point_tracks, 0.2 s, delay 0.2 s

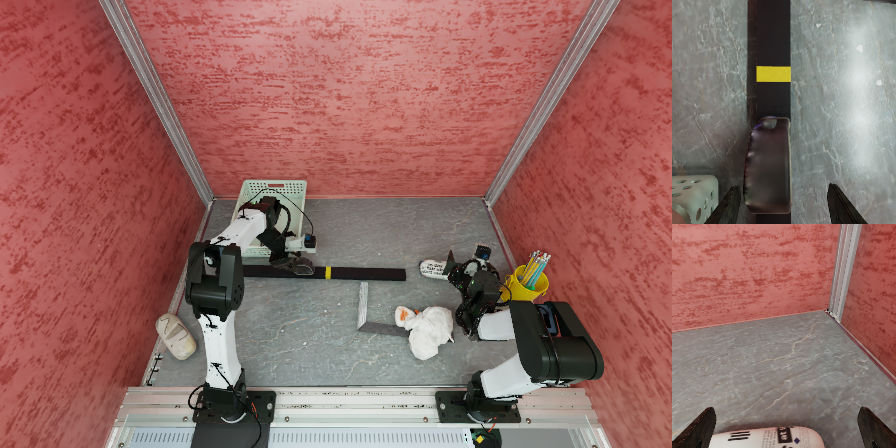R 397 101 905, 21 -63 74, 98 19 -12, 94. L -125 119 948, 46 59 66, -7 76 -64, 58. Camera 899, 0 -63 -78
0: (471.6, 288.5, 0.816)
1: (447.4, 253.4, 0.912)
2: (486.0, 260.9, 0.899)
10: (273.9, 240.4, 0.869)
11: (294.7, 272.0, 0.923)
12: (298.4, 251.4, 0.972)

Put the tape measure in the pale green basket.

10: (280.3, 245.5, 0.894)
11: (301.0, 274.1, 0.953)
12: (303.4, 255.2, 0.998)
